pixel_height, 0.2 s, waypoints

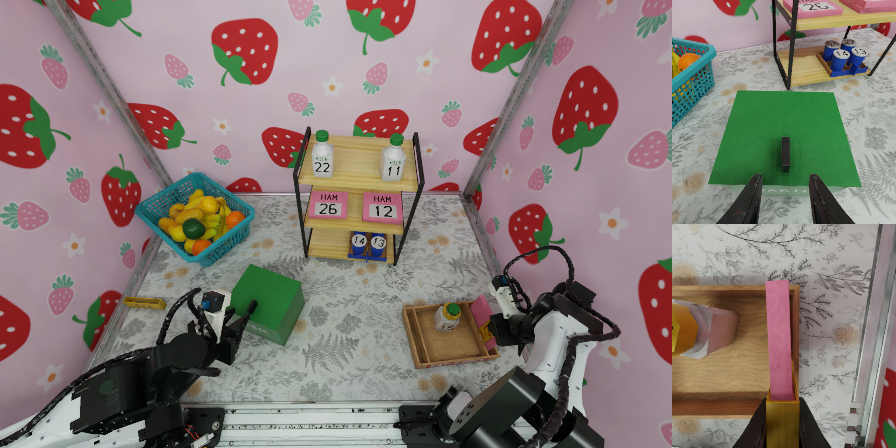R 385 689 239, -3 94 35, 100 0 10, 17. L -218 606 236, 33 46 83, 93 -2 -36, 33. Camera 791, 0 77 63, 100 0 0

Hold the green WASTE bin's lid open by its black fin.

R496327102500500500518 L242314182501502499501
